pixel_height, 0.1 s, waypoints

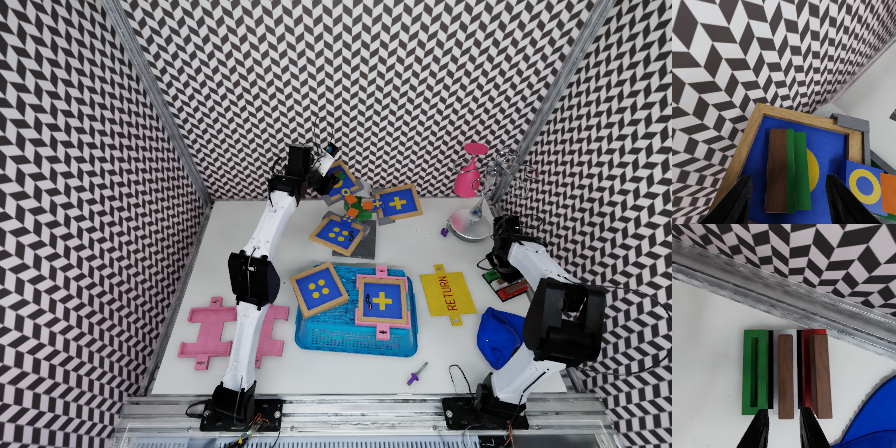R 513 815 464, 48 86 18, 37 -2 -93, 23. L -28 660 735, 49 50 71, 73 21 -65, 54. Camera 905, -1 78 63, 100 1 0

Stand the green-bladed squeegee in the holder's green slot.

R508272090500500500500 L330174247499502500499
